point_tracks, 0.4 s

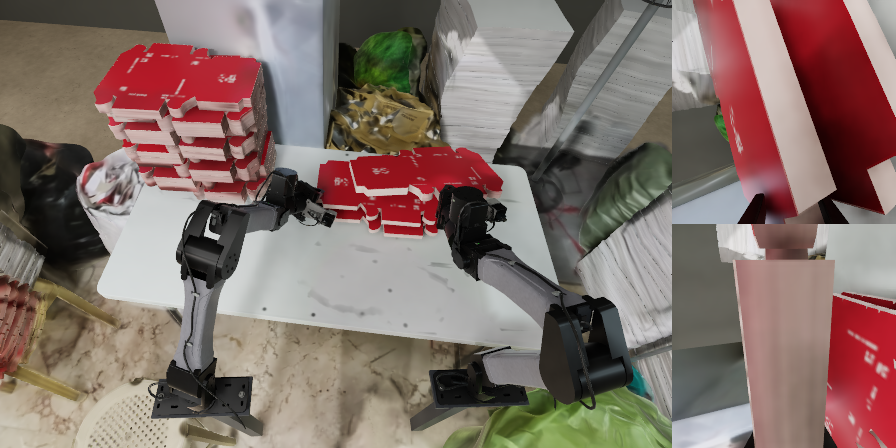R 275 -78 905, 10 -58 81, 0 81 59, 20. L -52 -81 1102, 56 -21 80, -36 81 46, 33. Camera 907, 1 -56 -83
0: (456.6, 220.5, 0.809)
1: (450.0, 185.1, 0.894)
2: (447.1, 199.1, 0.917)
10: (292.3, 203.6, 1.006)
11: (315.5, 204.3, 1.114)
12: (321.5, 189.2, 1.090)

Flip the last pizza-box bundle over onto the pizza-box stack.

0: (457.3, 217.3, 0.802)
1: (450.5, 182.4, 0.886)
2: (448.6, 189.2, 0.899)
10: (293.5, 206.0, 0.984)
11: (317.9, 203.7, 1.089)
12: (322.6, 191.6, 1.069)
